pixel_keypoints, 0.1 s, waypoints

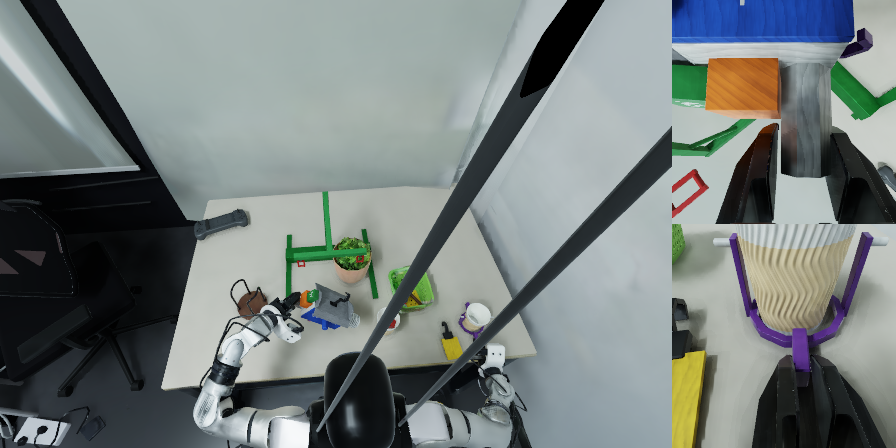R 455 380 987, 1 -53 85, 100 0 -2, 9. L -116 208 868, 46 -32 83, -63 54 56, 24. Camera 1023, -1 -62 -78

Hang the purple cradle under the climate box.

R655728500638675500642675500 L432646499457611492462608507
